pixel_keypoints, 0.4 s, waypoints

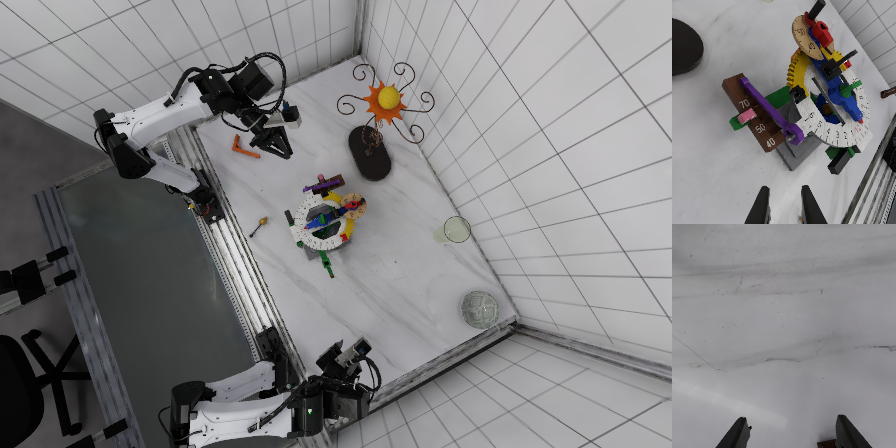R 32 355 785, 34 -18 92, 71 69 -13, 54. L -137 -199 783, 61 61 51, -23 75 -62, 19. Camera 976, 0 -17 -98

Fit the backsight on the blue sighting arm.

R483802576486737566507760568 L419343500450399503454389497
